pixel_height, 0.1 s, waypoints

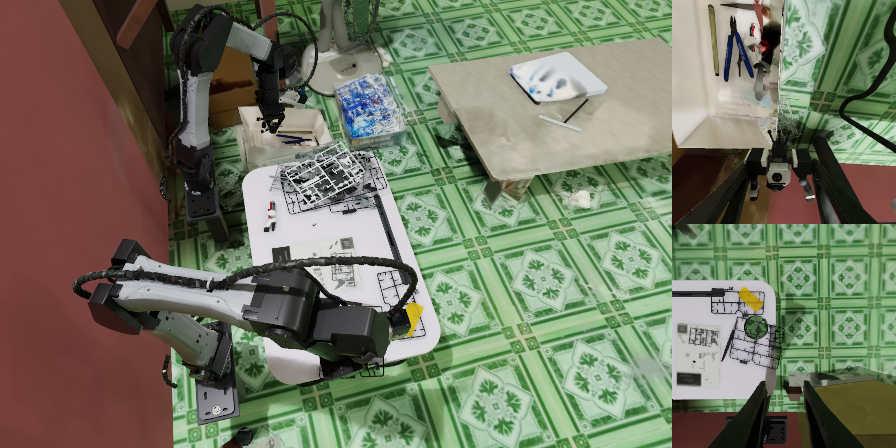R 36 729 207, 39 92 9, 23 -1 -97, 39. L -199 970 980, -8 99 -7, 37 -4 -93, 62. Camera 1223, 0 85 53, 100 0 0

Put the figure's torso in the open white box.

R356352494500500500501 L269116240505507499495
